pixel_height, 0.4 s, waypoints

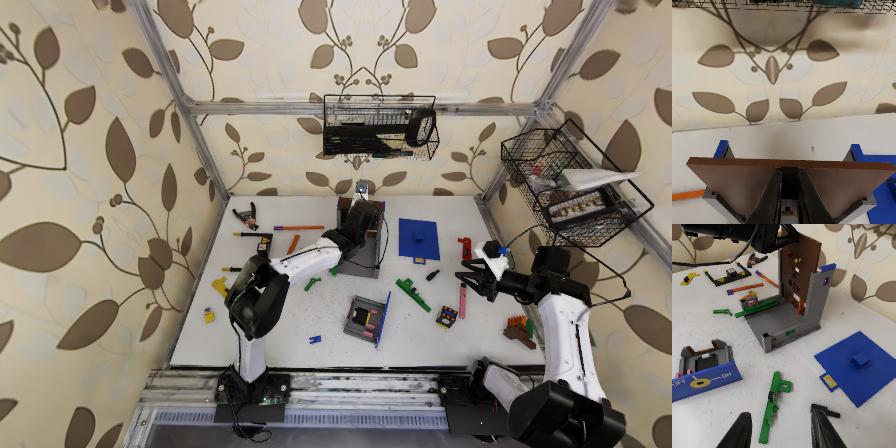R 333 648 369, -70 43 57, 64 1 77, 37. L 73 646 602, 15 30 94, 99 -1 -15, 12. Camera 889, -1 78 63, 100 1 0

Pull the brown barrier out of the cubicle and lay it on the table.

R464270241500500500501 L362195284506501493497
